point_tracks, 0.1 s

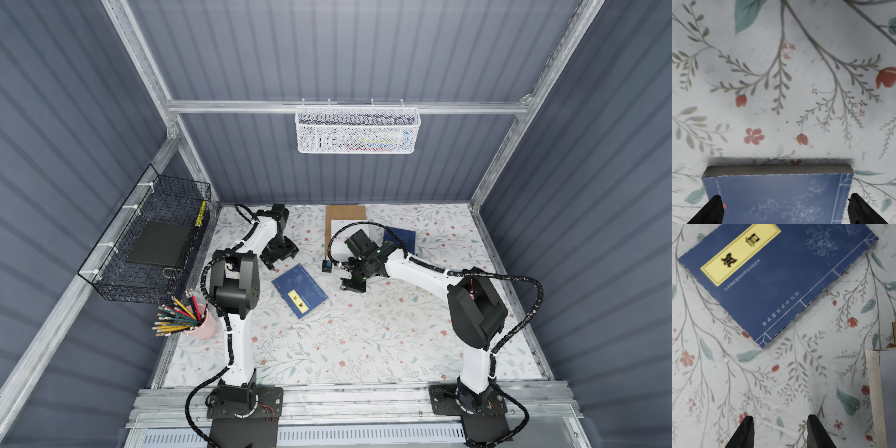R 24 194 898, -48 49 73, 9 -80 59, 29. L -193 139 991, 2 62 78, 77 -51 38, 74. Camera 913, 0 -63 -78
0: (363.5, 270.1, 0.810)
1: (342.7, 290.5, 0.883)
2: (343.8, 276.6, 0.912)
10: (276.1, 243.7, 0.897)
11: (293.4, 255.4, 1.009)
12: (271.3, 270.0, 0.973)

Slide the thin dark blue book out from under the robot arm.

0: (365.3, 269.0, 0.799)
1: (343.5, 288.9, 0.873)
2: (344.5, 275.0, 0.901)
10: (277.1, 245.3, 0.910)
11: (293.0, 257.1, 1.022)
12: (270.5, 271.1, 0.984)
